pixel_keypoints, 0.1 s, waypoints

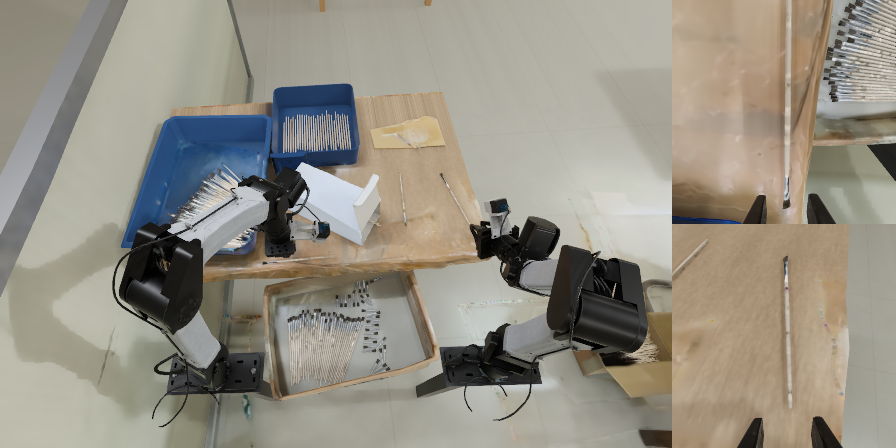R 374 7 928, -24 -45 86, 96 -25 13, 29. L -125 64 878, 5 49 87, 10 87 -49, 25. Camera 861, -2 -49 -87

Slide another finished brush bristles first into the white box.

R660525549624497542643489542 L450517556457558552457539547
